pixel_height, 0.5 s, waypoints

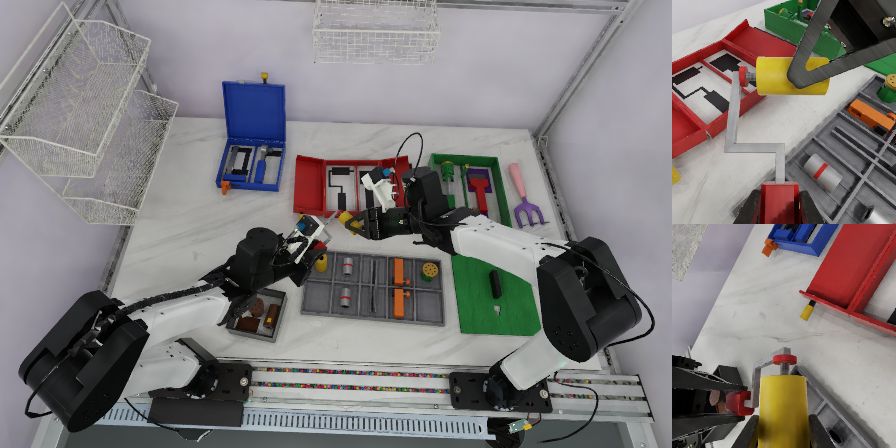R 55 719 425, -81 54 24, 58 64 51, 27. L -23 744 379, 68 45 58, 65 -1 -76, 22. Camera 853, 2 86 51, 100 -2 0

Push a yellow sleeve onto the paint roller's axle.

R349217137502500501473 L318247110501500500478
